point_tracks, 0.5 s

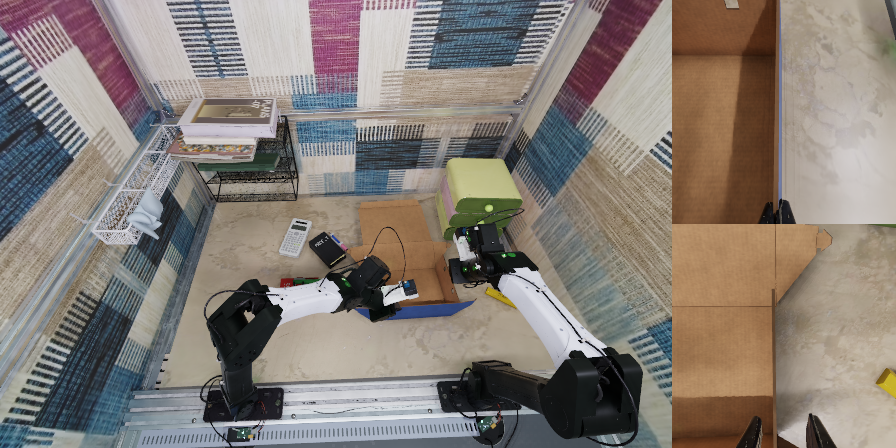R 354 137 828, 3 21 98, 100 -7 -2, 28. L 174 240 817, 73 41 56, 6 77 -64, 2. Camera 883, -3 -63 -78
0: (476.9, 269.1, 0.710)
1: (450.0, 272.0, 0.828)
2: (466.7, 270.8, 0.827)
10: (368.9, 296.7, 0.751)
11: (397.5, 311.5, 0.810)
12: (395.9, 304.0, 0.824)

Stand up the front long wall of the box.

0: (485.0, 271.3, 0.701)
1: (459.1, 276.8, 0.817)
2: (476.7, 280.7, 0.810)
10: (368.9, 296.7, 0.751)
11: (397.4, 311.1, 0.811)
12: (396.0, 304.4, 0.824)
